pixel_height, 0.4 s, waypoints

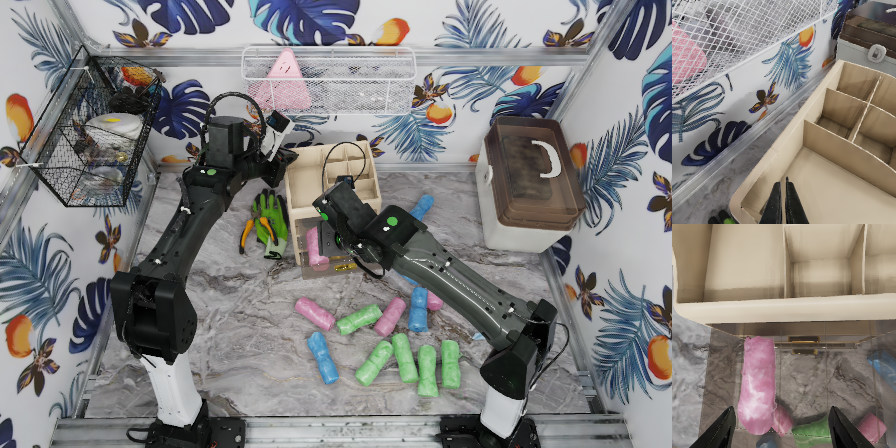R 10 685 432, -23 80 55, 97 16 18, 63. L -93 648 617, 64 44 63, 69 4 -72, 5. Camera 944, 1 83 56, 100 -1 0

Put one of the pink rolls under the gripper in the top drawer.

R368242269501490497501 L292166270488498503501
